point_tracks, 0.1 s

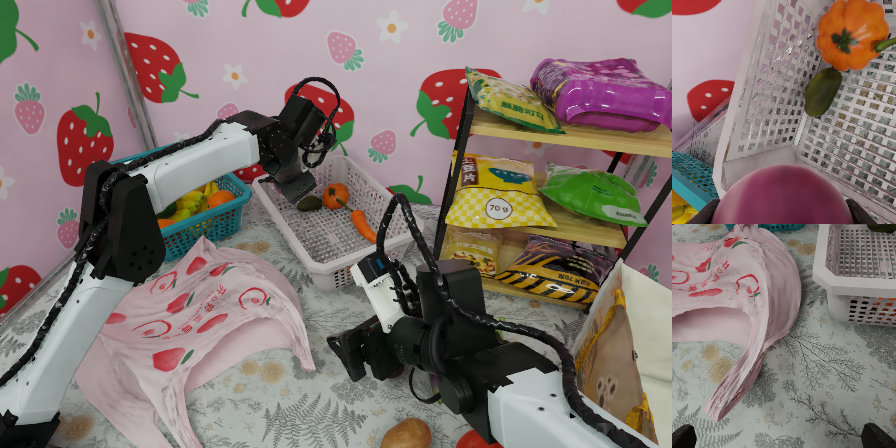R 33 145 578, -57 2 82, 77 -32 55, 90. L -98 -92 859, -4 13 99, 63 77 -7, 64. Camera 615, 0 -78 -63
0: (422.3, 344.5, 0.480)
1: (329.0, 344.7, 0.548)
2: (386.4, 308.9, 0.608)
10: (285.0, 164.8, 0.740)
11: (302.0, 195.5, 0.856)
12: (277.3, 165.3, 0.862)

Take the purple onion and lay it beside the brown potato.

0: (412.6, 316.0, 0.491)
1: (315.2, 300.8, 0.545)
2: (372.4, 268.6, 0.610)
10: (282.8, 155.8, 0.699)
11: (308.4, 188.7, 0.809)
12: (283.7, 165.0, 0.823)
